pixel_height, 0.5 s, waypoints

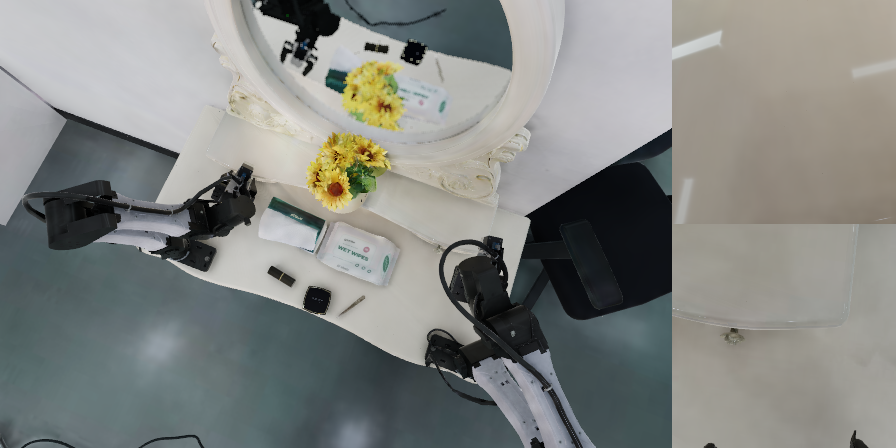R 288 905 112, 12 85 51, 97 0 -22, 53. L -263 1039 390, 15 48 86, 87 34 -35, 53. Camera 1238, -1 97 24, 100 1 0

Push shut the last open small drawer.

R470273333501500500501 L242176198500500502501
